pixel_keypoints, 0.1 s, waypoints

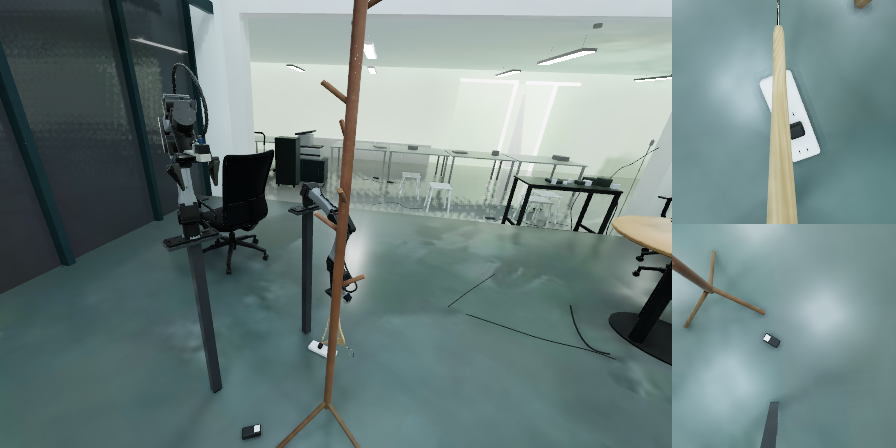R -407 -119 857, 28 96 4, -70 23 -68, 93. L 2 433 1569, 5 96 29, -76 22 -61, 12. Camera 1417, 5 -92 -38

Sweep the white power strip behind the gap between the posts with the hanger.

R353383500 L500589497500620495503619489
